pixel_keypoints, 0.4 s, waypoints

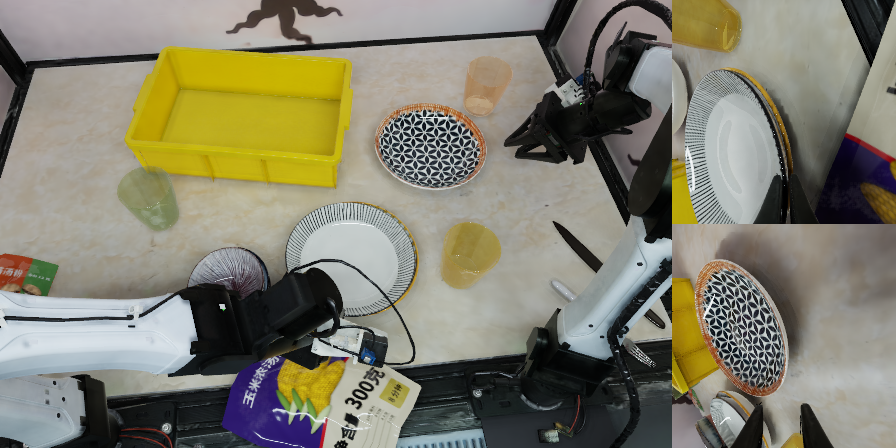R 299 -129 790, -56 19 81, 73 57 37, 26. L 0 130 687, 50 3 86, -22 97 9, 5. Camera 715, 0 -51 -86

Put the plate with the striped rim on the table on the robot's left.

R751343500671369499689398501 L451648478502634478505613478
